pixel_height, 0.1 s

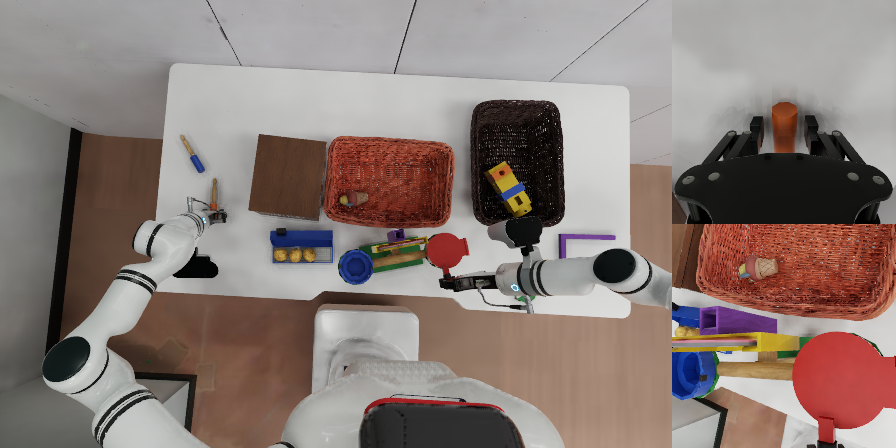R 231 799 -58, -49 86 -9, 85 50 16, 16. L -314 939 101, -6 97 25, -100 -7 2, 34. Camera 955, -1 100 8, 100 1 0

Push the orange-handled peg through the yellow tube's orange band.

R449282156500500500484 L213213016500500500496
